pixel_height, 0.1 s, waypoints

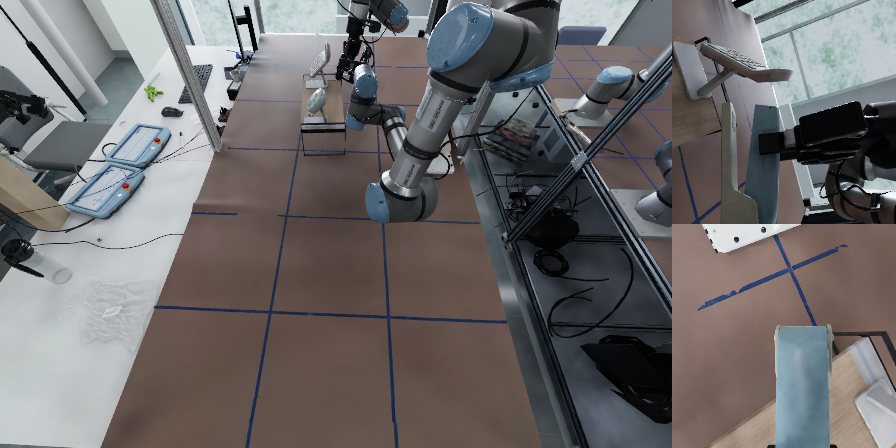R 58 682 1311, -16 94 -29, -45 -33 -83, 36. L 99 636 1209, 1 30 95, 28 -91 29, 88. Camera 1007, 0 83 57, 100 0 0

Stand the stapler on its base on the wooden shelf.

R342068311507500496465 L361066371500500501499
